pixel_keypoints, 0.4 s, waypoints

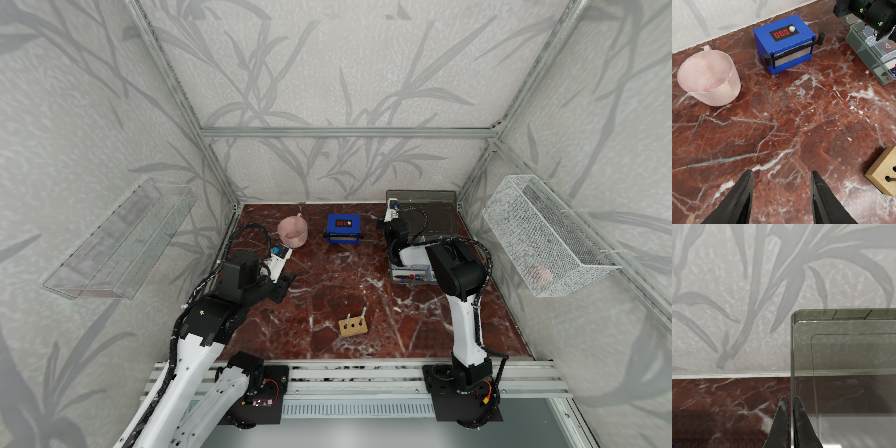R 215 -65 910, 1 -76 65, 100 1 0, 2. L -142 145 624, 40 -11 91, 86 39 -33, 40. Camera 798, -1 -63 -77

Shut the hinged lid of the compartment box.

R553506540548475541551476541 L422597500461582498443566502
